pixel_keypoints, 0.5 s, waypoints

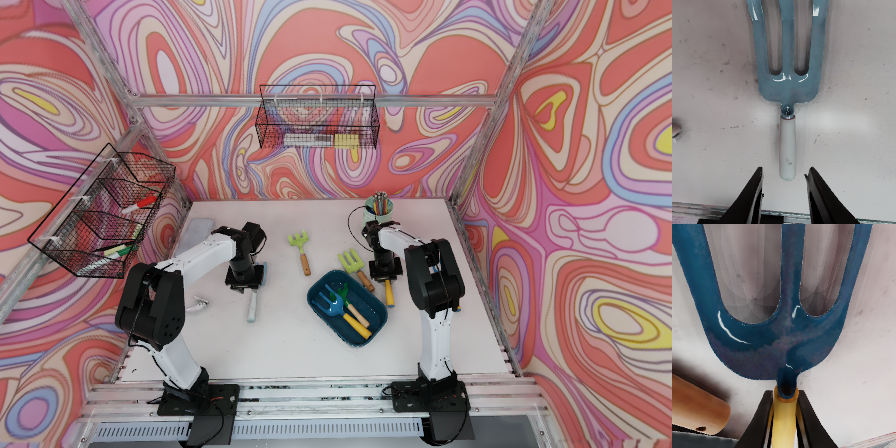R 174 196 969, 21 69 69, 98 -15 -14, 19. L -272 205 895, -6 67 74, 100 2 6, 37. Camera 899, 0 -64 -77

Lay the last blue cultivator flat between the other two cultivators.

R549557504544591503561588499 L407565500424597500403597500
